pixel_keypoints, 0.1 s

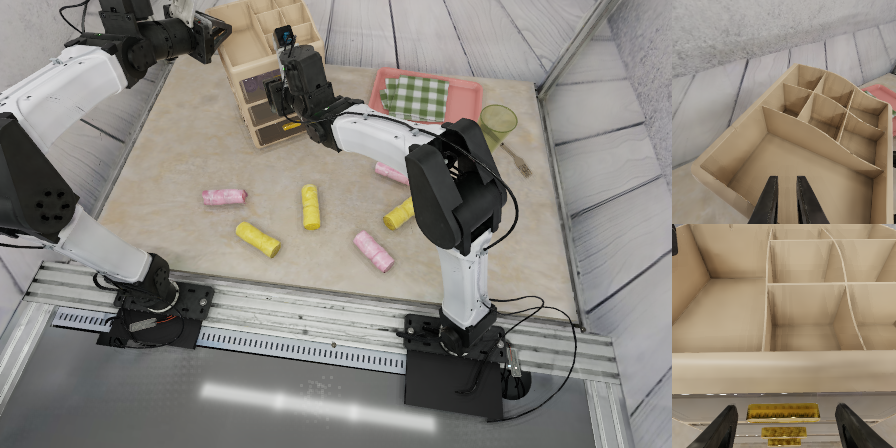R -107 -310 697, -40 -62 68, 91 -39 18, 71. L -224 -388 641, 55 -54 64, 80 55 -23, 13. Camera 708, 0 -42 -91

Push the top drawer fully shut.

R469316517431299517472279519 L337235526394226530385219529
